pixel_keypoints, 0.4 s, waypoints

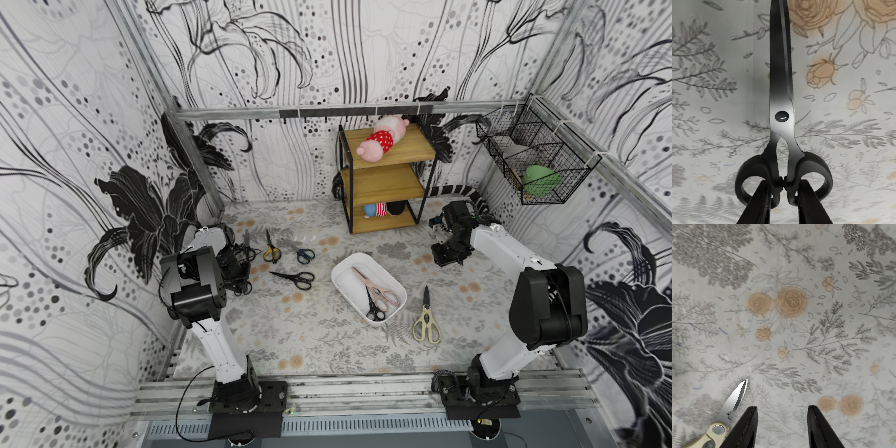R 345 114 884, 3 44 90, 95 -28 11, 37. L -313 215 906, 12 76 64, 99 -16 1, 17. Camera 874, -3 -65 -76

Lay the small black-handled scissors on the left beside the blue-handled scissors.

R619532500599555501612549499 L393566524409599522403601522
